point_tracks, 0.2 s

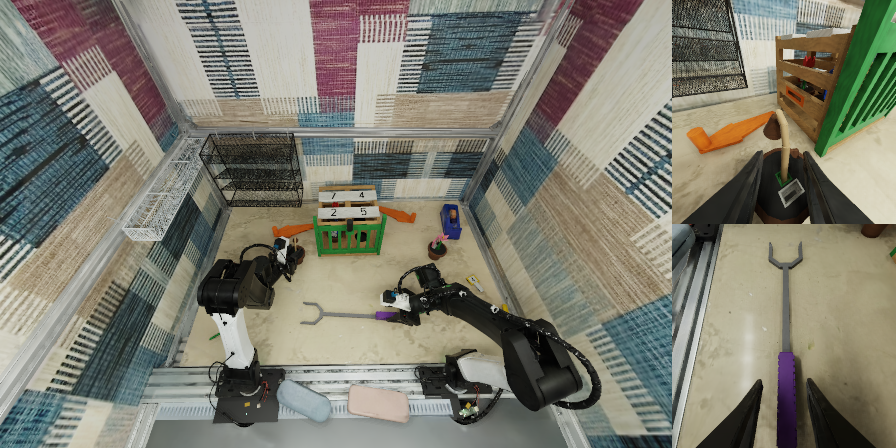R 179 293 845, -68 44 59, 7 -76 65, 45. L -161 98 984, 47 -58 67, 88 35 -32, 41. Camera 897, -2 -64 -77
0: (421.7, 303.2, 0.775)
1: (390.8, 322.7, 0.824)
2: (389.4, 303.2, 0.866)
10: (274.7, 271.3, 0.903)
11: (300.9, 252.4, 0.974)
12: (287.8, 246.5, 0.993)

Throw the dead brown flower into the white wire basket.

0: (421.8, 303.2, 0.775)
1: (390.8, 322.8, 0.824)
2: (389.4, 303.2, 0.867)
10: (274.9, 271.9, 0.905)
11: (301.0, 253.2, 0.977)
12: (288.0, 247.4, 0.997)
